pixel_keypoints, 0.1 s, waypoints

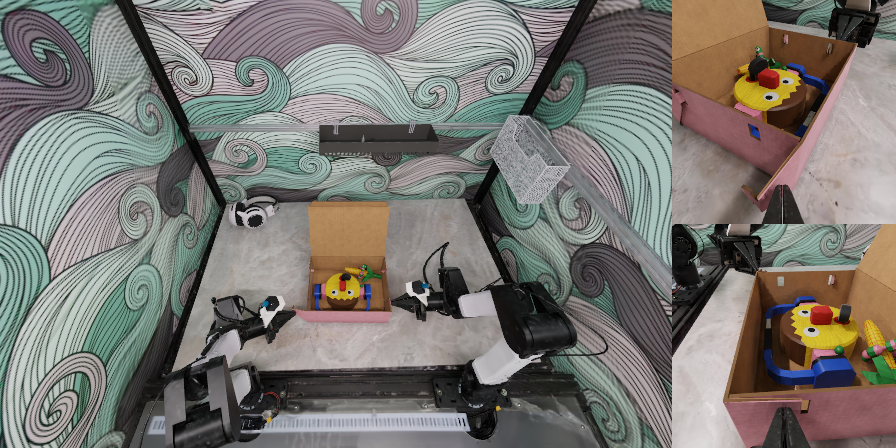R 183 247 852, -97 10 22, 6 -76 65, 0. L -134 274 826, 85 -14 51, 47 65 -60, 0. Camera 890, -1 -65 -76

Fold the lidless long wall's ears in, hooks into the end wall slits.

R597615501557622501557613501 L421642519460626522457618521
